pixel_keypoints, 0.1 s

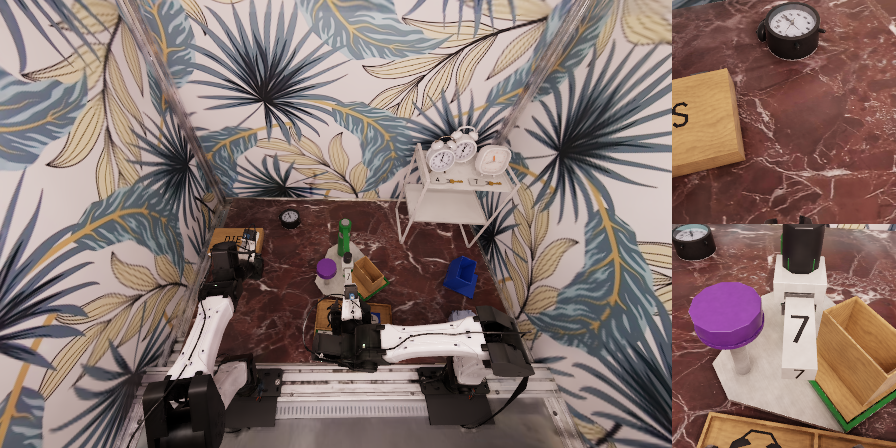R 35 227 730, -7 -40 91, 100 -5 6, 57. L -260 107 826, 11 -24 96, 98 19 -7, 9. Camera 887, 3 -62 -79

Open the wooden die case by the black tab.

R518659507501609504525607501 L391579562411553551405552549
